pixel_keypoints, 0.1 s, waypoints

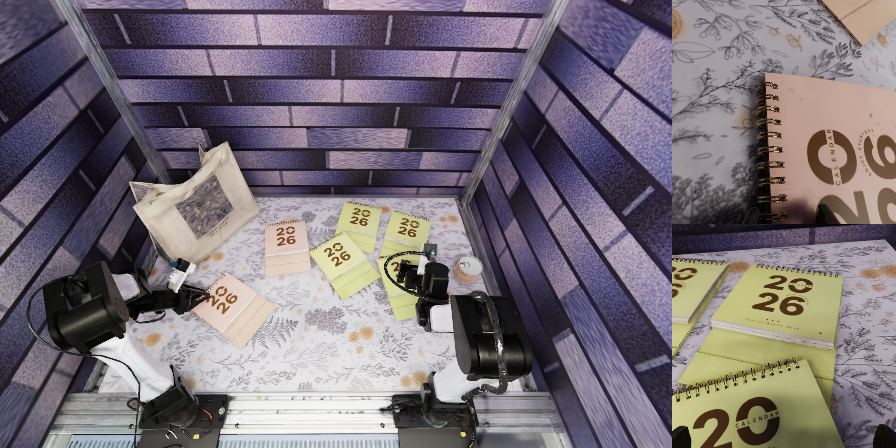R 256 126 944, 4 -43 90, 100 9 -1, 95. L -410 217 935, 65 5 76, 74 18 -64, 32. Camera 882, 1 -64 -77

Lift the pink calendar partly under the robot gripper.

L328616499373612500367606495
